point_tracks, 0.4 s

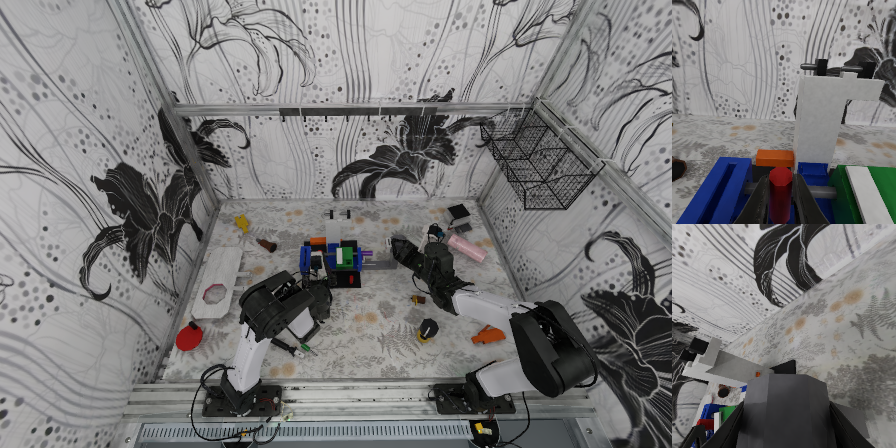R 204 68 899, -37 -45 82, 72 42 55, 57. L -52 106 915, -4 -80 60, 100 -6 -2, 16. Camera 895, -1 -64 -77
0: (423.8, 267.2, 0.801)
1: (393.0, 240.8, 0.878)
2: (407.4, 250.0, 0.920)
10: (319.9, 292.2, 0.843)
11: (325.2, 256.7, 0.915)
12: (314.2, 257.4, 0.915)

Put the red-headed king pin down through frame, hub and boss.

0: (423.9, 267.2, 0.801)
1: (397.1, 243.5, 0.889)
2: (403.8, 247.7, 0.909)
10: (319.9, 292.3, 0.844)
11: (328.0, 256.8, 0.916)
12: (311.6, 257.7, 0.917)
